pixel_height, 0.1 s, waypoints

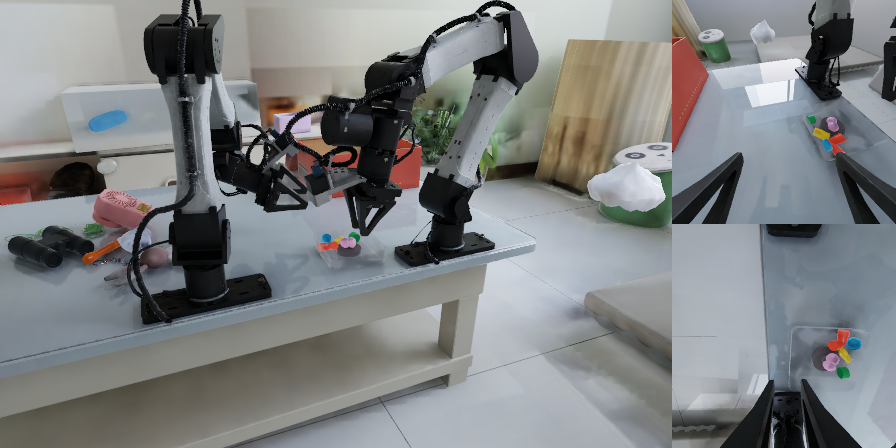R 43 304 703, -19 98 -1, -39 -7 92, 27. L -72 309 870, 92 39 5, 6 -2 -100, 94. Camera 396, 0 39 92, 100 0 0

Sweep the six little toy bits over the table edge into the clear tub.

R361225093503501500501 L302196087500500500500
